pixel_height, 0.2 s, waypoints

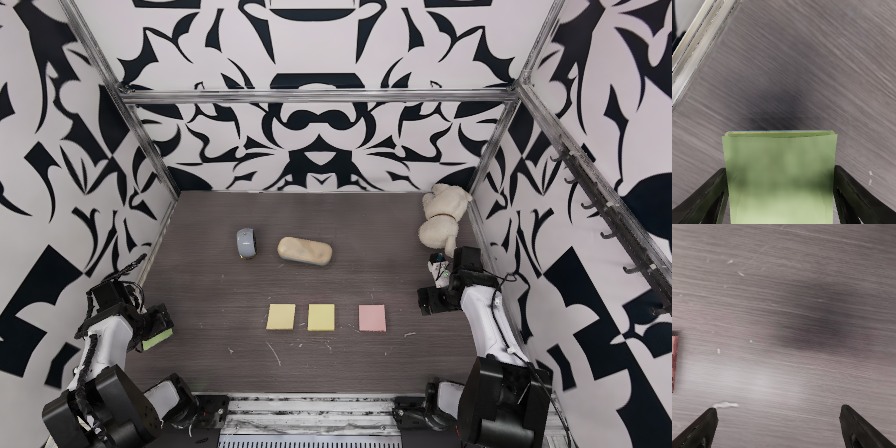R 275 805 371, -6 95 32, 99 1 16, 89. L -502 842 309, -19 94 29, 82 -1 57, 75. Camera 901, 0 78 62, 100 0 0

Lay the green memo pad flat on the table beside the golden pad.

R437301096500500500501 L169326058497513499460
